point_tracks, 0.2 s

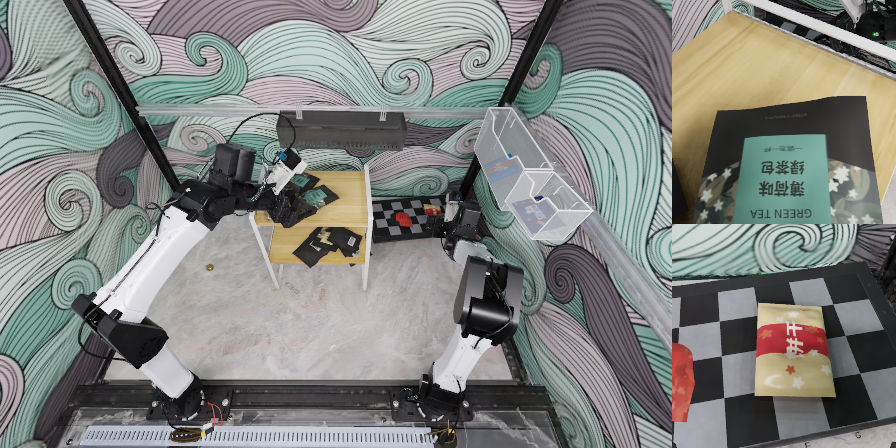R 356 -13 976, 6 -31 95, 100 6 -4, 84. L -77 -58 691, 75 -1 66, 52 63 -58, 80. Camera 873, 0 -65 -76
0: (454.6, 232.5, 0.862)
1: (427.1, 219.3, 0.978)
2: (458.9, 221.1, 0.974)
10: (256.0, 197.0, 0.611)
11: (313.5, 212.4, 0.662)
12: (293.9, 187.8, 0.720)

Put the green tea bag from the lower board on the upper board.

0: (454.6, 232.5, 0.862)
1: (427.0, 219.3, 0.978)
2: (458.9, 221.1, 0.974)
10: (269.0, 199.2, 0.628)
11: (322.9, 211.0, 0.687)
12: (301.5, 188.3, 0.739)
